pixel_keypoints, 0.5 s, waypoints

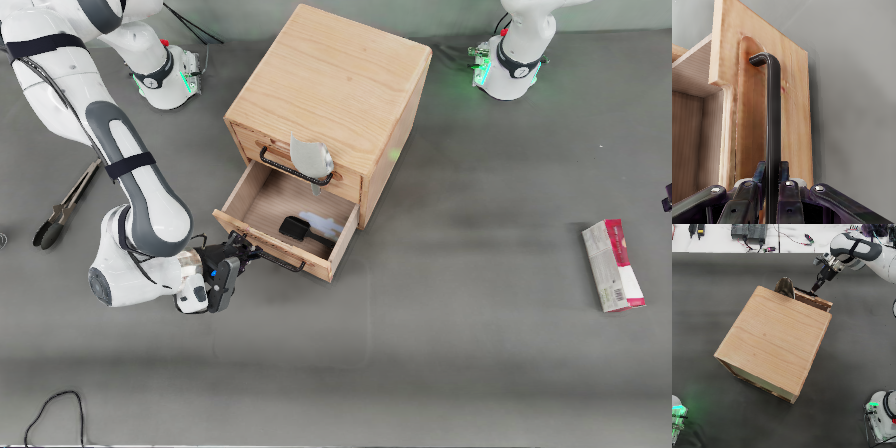R -191 68 949, 58 -11 81, -32 88 35, 14. Camera 1043, -3 -34 -94

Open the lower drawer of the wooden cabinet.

R362604475407579480404590475
